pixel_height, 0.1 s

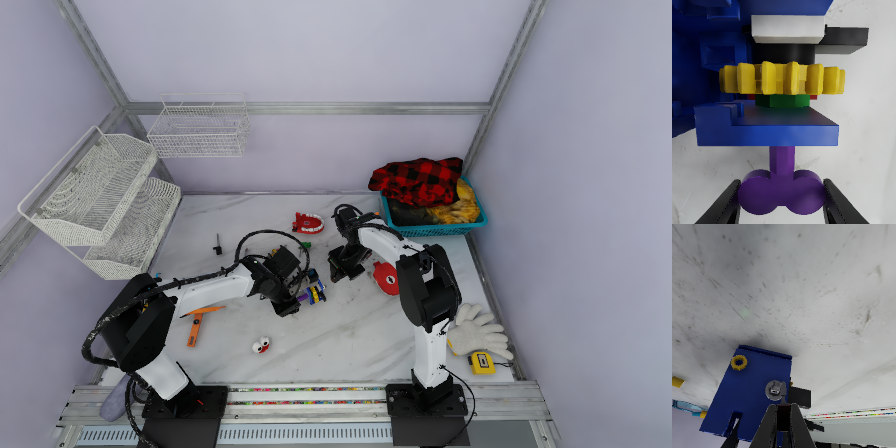R 2 799 417, -39 91 -16, 64 15 -75, 9. L -129 829 354, 24 96 12, 48 -1 -88, 54. Camera 883, 0 79 62, 100 -1 0

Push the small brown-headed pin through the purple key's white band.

R329278104477513519491 L291302054500500500459
